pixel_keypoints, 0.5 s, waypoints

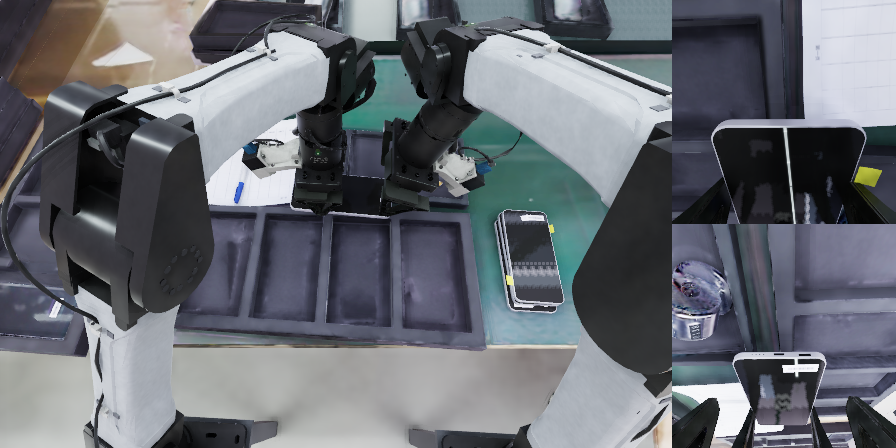R 79 -59 551, -32 44 84, -9 87 -48, 92. L -21 -55 582, 0 48 88, 7 -87 48, 76. Camera 572, -2 -47 -88

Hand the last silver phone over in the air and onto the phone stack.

R582387559544413548542501550 L485373496489421488486477506
